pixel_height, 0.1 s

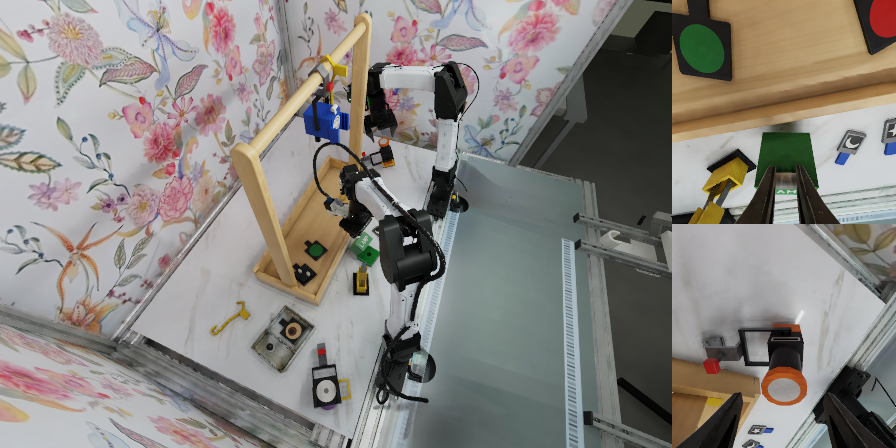R 173 732 905, 26 97 6, 96 -26 9, 69. L 54 782 498, -3 100 2, 58 0 82, 19. Camera 883, -1 83 56, 100 1 0

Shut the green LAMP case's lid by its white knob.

R383136150500500500501 L362236101502499503493
